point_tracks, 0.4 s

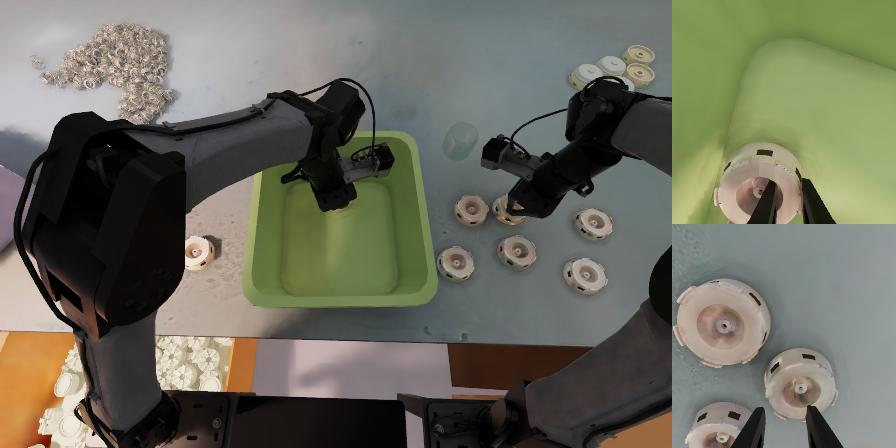R 340 -38 603, -4 33 94, 68 -68 26, 31. L 9 -48 624, 25 34 91, 33 85 -41, 19. Camera 578, -1 -43 -90
0: (562.2, 173.0, 0.489)
1: (510.0, 212.7, 0.596)
2: (524.4, 194.6, 0.609)
10: (322.9, 168.7, 0.515)
11: (343.9, 207.7, 0.616)
12: (337.1, 191.0, 0.632)

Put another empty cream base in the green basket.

0: (551.0, 180.8, 0.514)
1: (502.8, 220.9, 0.616)
2: (515.7, 204.1, 0.632)
10: (325.5, 169.1, 0.533)
11: (343.4, 205.1, 0.636)
12: (339.0, 194.5, 0.647)
